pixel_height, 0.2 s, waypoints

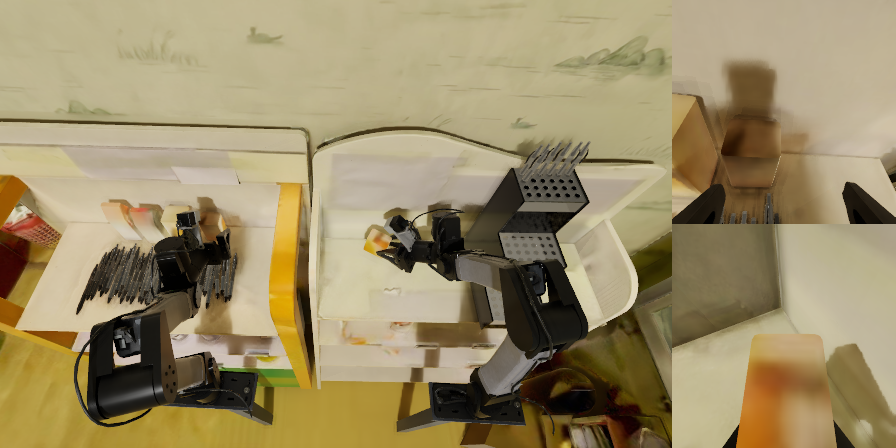R 150 828 460, -78 50 37, 45 4 89, 39. L -305 790 474, 10 37 92, 99 -16 -4, 83. Camera 910, 2 84 54, 100 -2 0

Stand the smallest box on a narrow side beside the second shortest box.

R377241158507496519461 L223236149488499472508
